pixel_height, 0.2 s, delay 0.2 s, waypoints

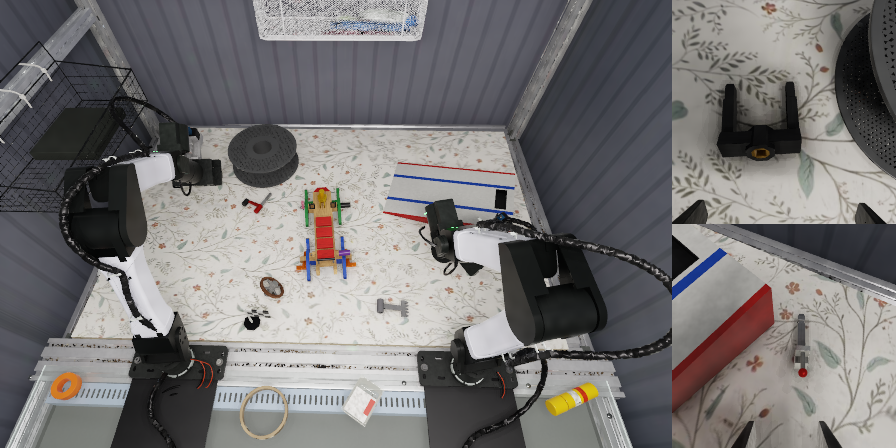R 346 771 444, 70 63 34, 44 -1 -90, 35. L -371 757 680, 1 81 59, 100 -3 4, 83. Camera 818, -1 83 56, 100 1 0

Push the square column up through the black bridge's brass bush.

R490253039505506494501 L201174054507493504501
